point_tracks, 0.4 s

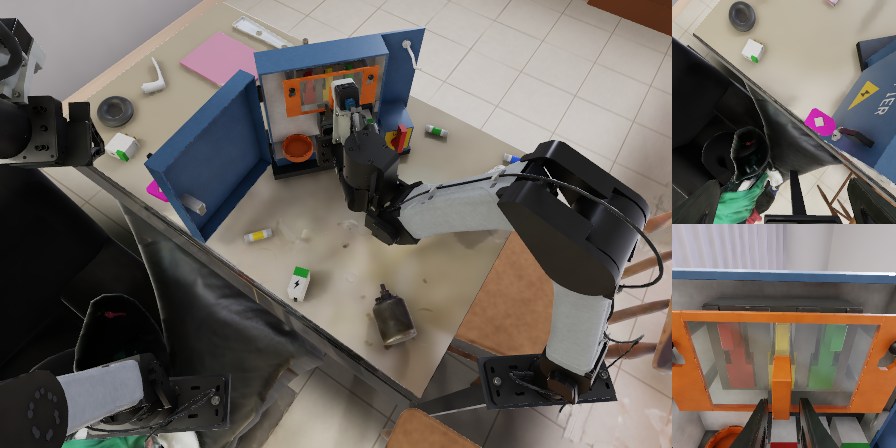R -1 -196 687, -24 -85 47, 97 -22 10, 24. L -333 -91 480, -7 0 100, 100 -6 7, 92. Camera 693, 2 -47 -88
0: (353.4, 164.2, 0.631)
1: (322.6, 112.2, 0.685)
2: (347.6, 107.3, 0.690)
10: (-25.9, 122.0, 0.361)
11: (106.1, 145.6, 0.484)
12: (8.2, 150.0, 0.477)

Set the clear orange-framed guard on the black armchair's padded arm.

0: (353.7, 158.9, 0.615)
1: (321.5, 104.3, 0.665)
2: (347.1, 99.7, 0.671)
10: (-25.8, 122.2, 0.361)
11: (106.1, 145.6, 0.484)
12: (8.2, 150.0, 0.477)
